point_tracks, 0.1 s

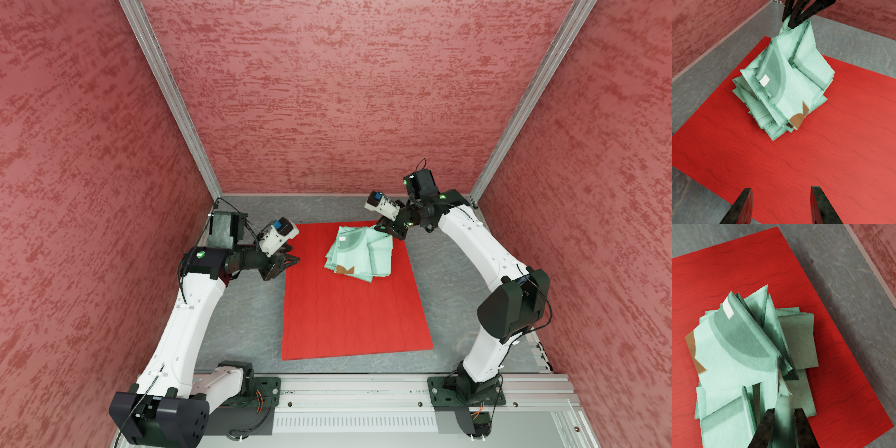R 130 8 829, -58 25 78, 36 -77 52, 12. L -115 81 712, 69 5 72, 51 67 -54, 40. Camera 887, 1 -63 -78
0: (410.9, 216.1, 0.736)
1: (377.8, 230.9, 0.821)
2: (380.7, 222.8, 0.837)
10: (248.9, 256.9, 0.626)
11: (296.7, 263.9, 0.696)
12: (286.8, 246.9, 0.728)

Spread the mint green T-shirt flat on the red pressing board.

0: (411.7, 204.0, 0.756)
1: (376.9, 213.4, 0.840)
2: (378.8, 208.3, 0.849)
10: (248.9, 257.0, 0.626)
11: (296.7, 263.9, 0.696)
12: (286.8, 247.0, 0.728)
